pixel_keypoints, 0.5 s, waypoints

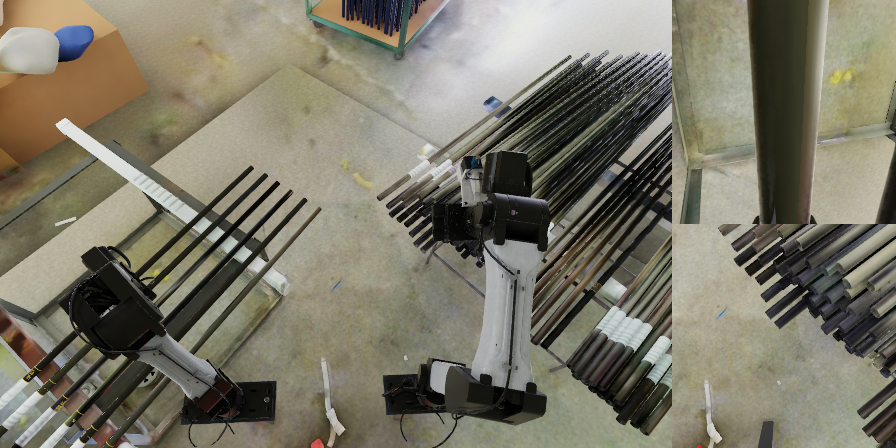R 246 -3 758, 0 2 100, 100 -4 0, 95. L -528 198 1031, -23 34 91, -77 -63 4, 18. Camera 978, -1 -50 -86

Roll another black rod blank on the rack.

R647495500 L295603500304610503319630494
